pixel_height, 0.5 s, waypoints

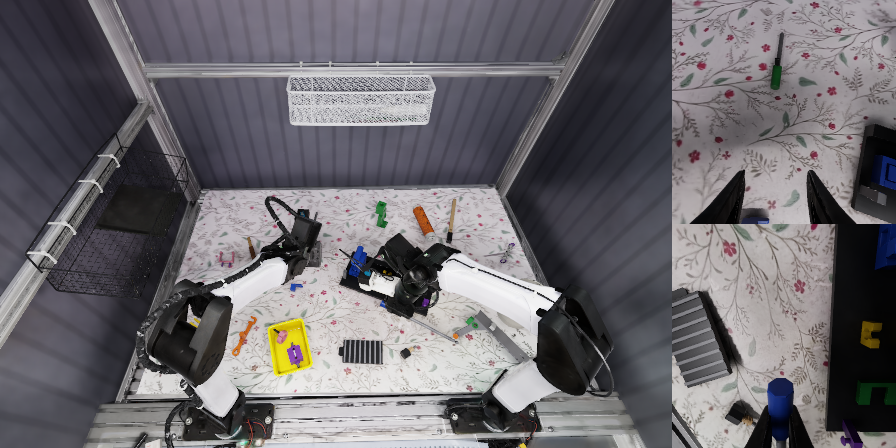R 144 775 358, -21 98 6, 40 3 91, 15. L -86 760 524, 4 74 67, 100 0 -5, 46. Camera 872, 0 78 63, 100 0 0

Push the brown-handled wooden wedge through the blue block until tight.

R373310060498485480485 L284248096518479499501
